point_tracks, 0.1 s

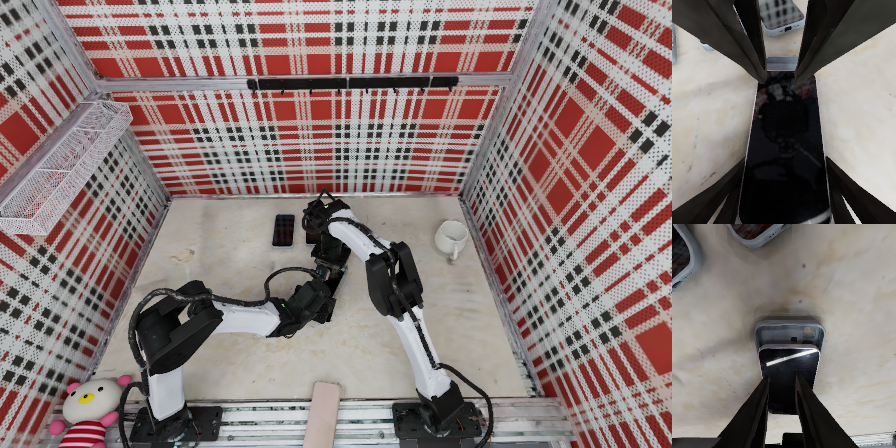R -20 137 970, -4 67 74, 92 32 -23, 25. L -47 219 945, 27 -5 96, 92 29 -25, 74. Camera 881, 0 -64 -77
0: (330.8, 244.5, 0.881)
1: (322.9, 266.2, 0.975)
2: (336.4, 271.4, 0.964)
10: (305.6, 309.8, 0.829)
11: (334.9, 302.9, 0.933)
12: (306.1, 291.9, 0.956)

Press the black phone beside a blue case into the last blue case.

0: (330.9, 248.1, 0.885)
1: (326.1, 272.1, 0.973)
2: (332.0, 274.4, 0.968)
10: (305.6, 309.7, 0.829)
11: (334.2, 302.6, 0.934)
12: (306.8, 292.2, 0.956)
